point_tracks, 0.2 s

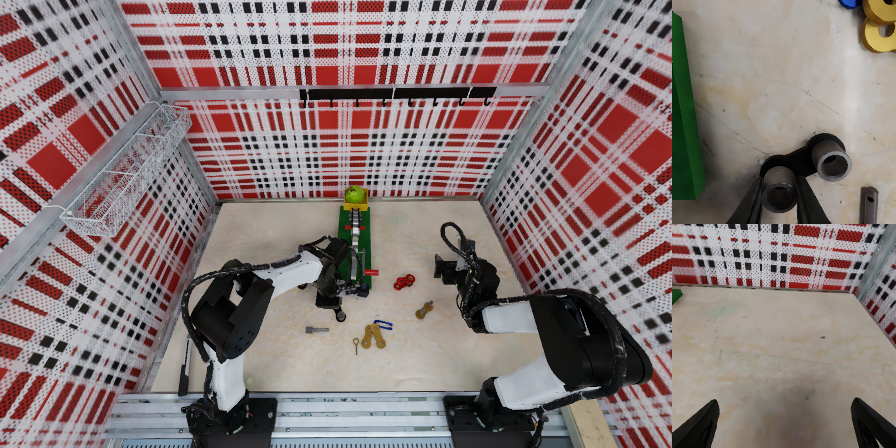R 371 105 826, 8 -50 86, 100 -1 -10, 93. L 1 241 808, 25 64 72, -9 76 -65, 22. Camera 806, -1 -64 -77
0: (466.8, 283.8, 0.723)
1: (434.9, 257.3, 0.832)
2: (472.1, 257.3, 0.820)
10: (325.7, 283.3, 0.722)
11: (335.7, 308.5, 0.795)
12: (336.9, 295.5, 0.822)

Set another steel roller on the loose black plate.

0: (466.8, 283.8, 0.723)
1: (434.9, 257.3, 0.831)
2: (472.1, 257.3, 0.820)
10: (325.4, 284.3, 0.727)
11: (335.3, 307.1, 0.805)
12: (336.1, 298.8, 0.822)
